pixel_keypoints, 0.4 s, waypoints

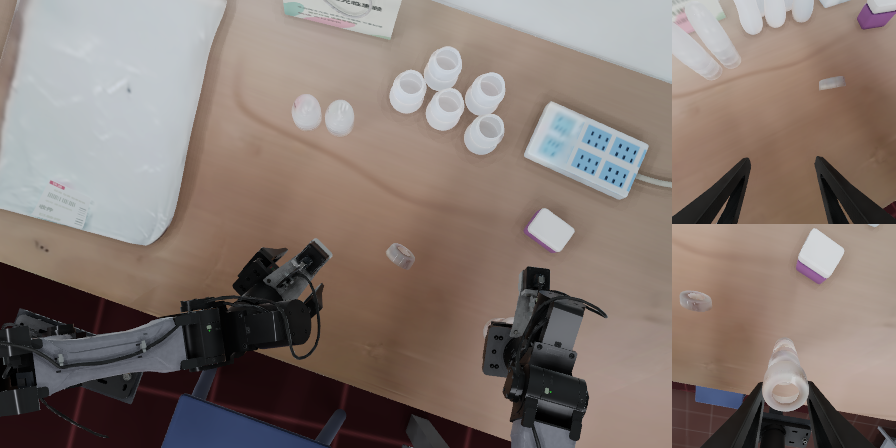R 247 157 1267, 3 -14 99, 99 12 -2, 44. L -53 69 1324, 44 -40 80, 70 71 -3, 69. Camera 1412, 0 -9 -100

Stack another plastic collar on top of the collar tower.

R693707500659666500696672500 L511658544571605529521550529
